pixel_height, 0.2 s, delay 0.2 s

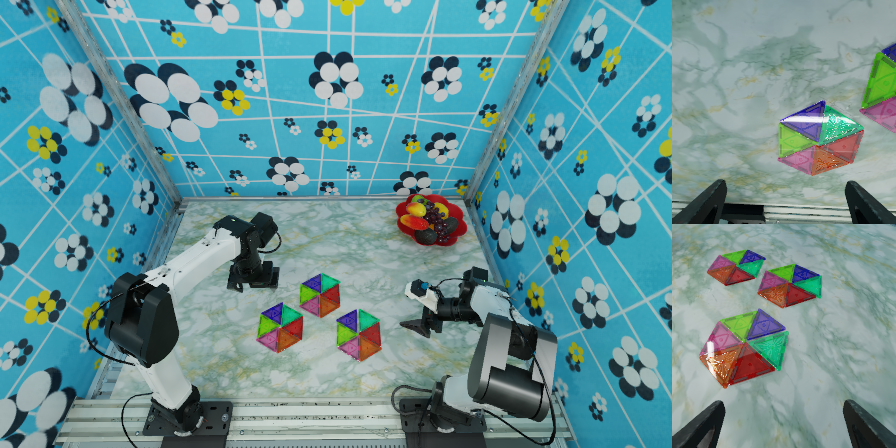R 191 792 353, -79 56 26, 32 1 95, 84. L -218 771 403, -2 100 -4, 100 2 3, 84. Camera 898, 0 77 64, 100 0 0

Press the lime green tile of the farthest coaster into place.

R407309106500500500501 L234295127503503499501
